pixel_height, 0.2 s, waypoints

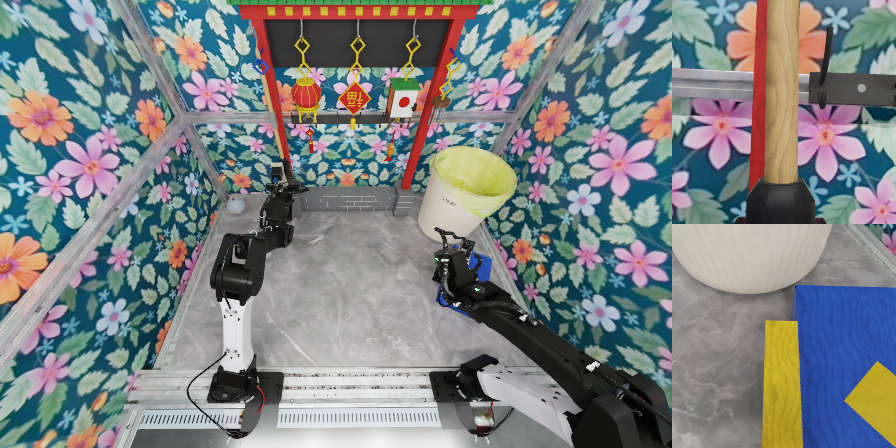R 373 659 346, 42 61 67, 88 -8 -48, 0. L -176 492 643, -4 -47 88, 100 -3 3, 24. Camera 799, 0 78 62, 100 0 0

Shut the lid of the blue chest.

L284165311500500499476
